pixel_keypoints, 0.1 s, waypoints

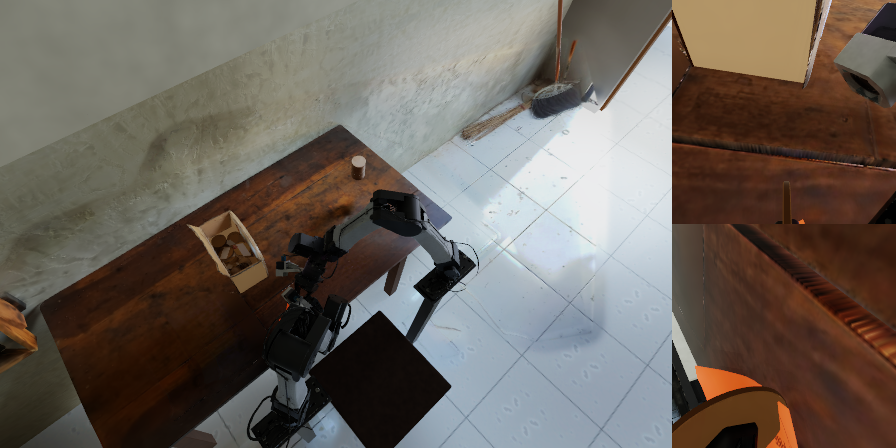R -116 241 1193, -42 90 12, 29 0 96, 0. L -139 241 1177, -67 -32 67, 67 -64 36, 2. Camera 1147, 0 -54 -84

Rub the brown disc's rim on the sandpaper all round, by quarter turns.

R480567505464618509466616509 L479652497456621496453625498
